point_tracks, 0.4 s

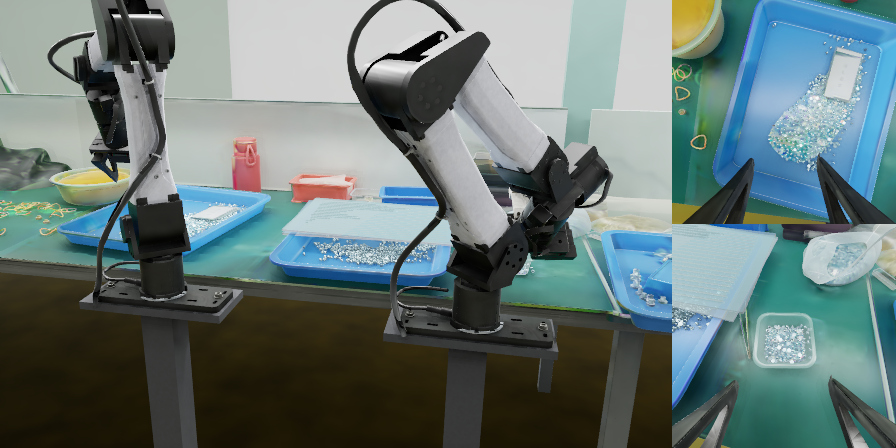R 295 49 1043, 1 41 91, 100 -1 0, 91. L -403 -95 1267, 5 71 70, 99 4 -11, 62. Camera 418, 0 -95 -30
0: (538.2, 224.1, 0.934)
1: (483.4, 254.8, 1.043)
2: (552.0, 253.9, 1.043)
10: (114.0, 126.3, 1.183)
11: (151.9, 176.6, 1.263)
12: (111.8, 175.3, 1.272)

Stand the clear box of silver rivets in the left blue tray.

0: (538.2, 224.1, 0.934)
1: (483.3, 254.8, 1.043)
2: (552.0, 253.9, 1.043)
10: (83.6, 117.2, 1.131)
11: (122.8, 167.5, 1.219)
12: (84.1, 166.2, 1.223)
